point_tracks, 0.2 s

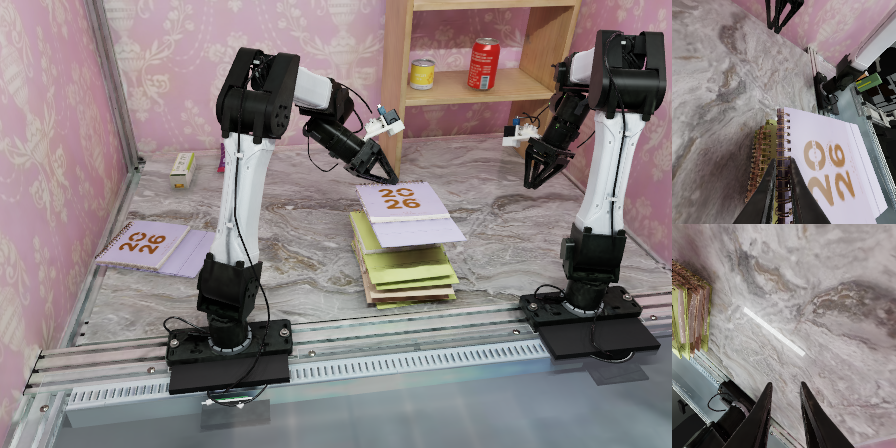R 424 -91 1137, -36 85 38, 72 -1 70, 30. L 109 -91 1069, 80 58 13, 14 3 -99, 15. Camera 657, 0 -83 -55
0: (561.7, 130.7, 1.091)
1: (527.4, 181.4, 1.119)
2: (537.9, 182.5, 1.154)
10: (342.5, 143.2, 1.053)
11: (392.0, 178.4, 1.052)
12: (387.9, 179.3, 1.086)

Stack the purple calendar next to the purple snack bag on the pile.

0: (561.7, 130.6, 1.091)
1: (527.4, 181.4, 1.119)
2: (537.9, 182.4, 1.154)
10: (342.4, 150.8, 1.058)
11: (390.9, 186.0, 1.063)
12: (388.6, 186.3, 1.083)
